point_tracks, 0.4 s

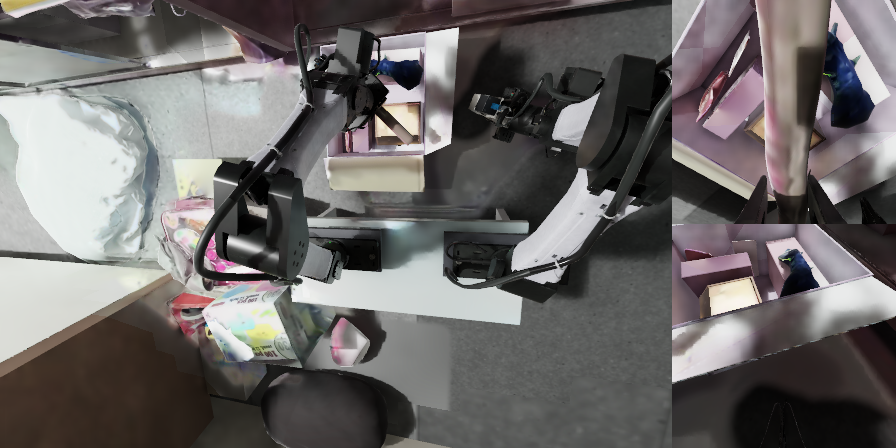R 306 -253 749, -61 -45 66, 28 -89 -35, 0. L 70 -255 733, 31 -26 91, 64 -66 -40, 26. Camera 987, -30 27 -91
0: (530.9, 121.4, 0.670)
1: (474.9, 112.2, 0.752)
2: (478.7, 102.8, 0.745)
10: (354.5, 100.5, 0.624)
11: (376.6, 95.4, 0.724)
12: (361.9, 112.7, 0.743)

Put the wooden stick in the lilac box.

0: (530.8, 121.5, 0.670)
1: (474.8, 112.3, 0.752)
2: (478.7, 103.0, 0.745)
10: (360.7, 103.2, 0.654)
11: (379.8, 100.1, 0.756)
12: (367.5, 114.2, 0.772)
